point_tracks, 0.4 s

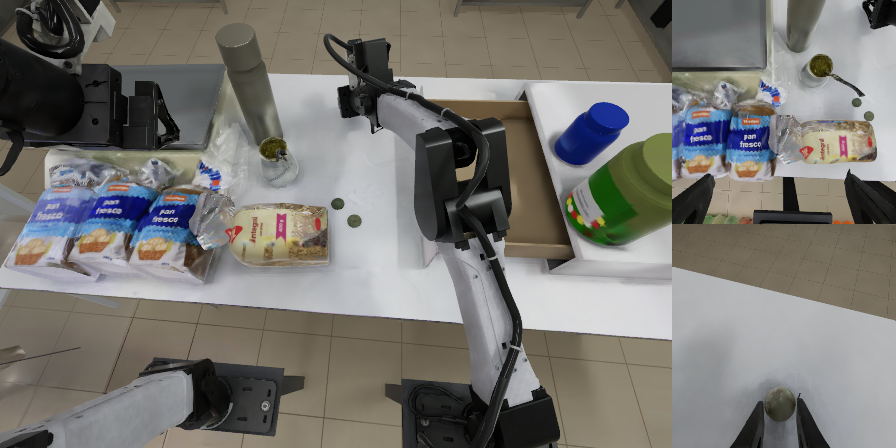R 37 -304 742, -22 -38 90, 96 -24 13, 21. L -232 -103 342, 6 -3 100, 100 3 -6, 92. Camera 566, -3 -44 -90
0: (366.6, 100.0, 0.634)
1: (343.2, 100.6, 0.739)
2: (359.3, 97.6, 0.745)
10: (7.7, 87.1, 0.222)
11: (177.4, 132.8, 0.338)
12: (82.0, 131.2, 0.345)

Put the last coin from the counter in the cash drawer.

0: (404.0, 80.8, 0.562)
1: (373.0, 82.7, 0.666)
2: (388.9, 80.0, 0.671)
10: (7.3, 86.9, 0.222)
11: (177.3, 132.6, 0.338)
12: (81.8, 130.9, 0.345)
